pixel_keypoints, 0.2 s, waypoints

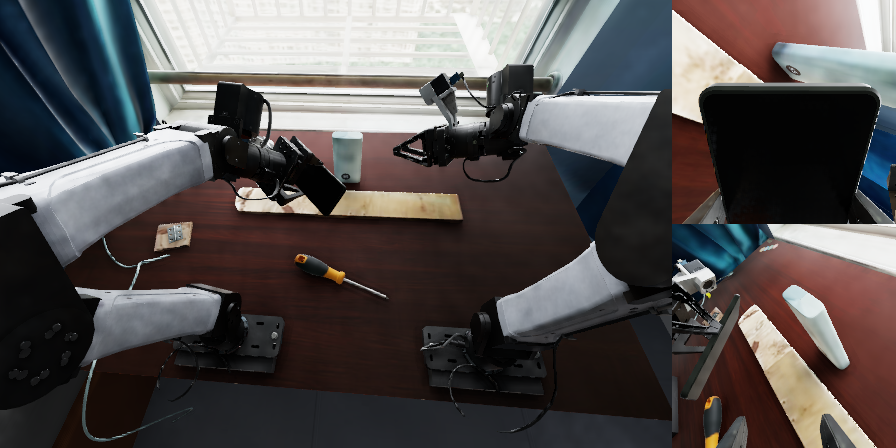R 135 -150 543, -83 -3 55, 52 -37 77, 46. L -57 -96 564, 59 4 81, 55 -76 -35, 73. Camera 568, -4 -53 -84

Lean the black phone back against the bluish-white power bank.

R637385496566406470570400474 L442403494485387513476422492
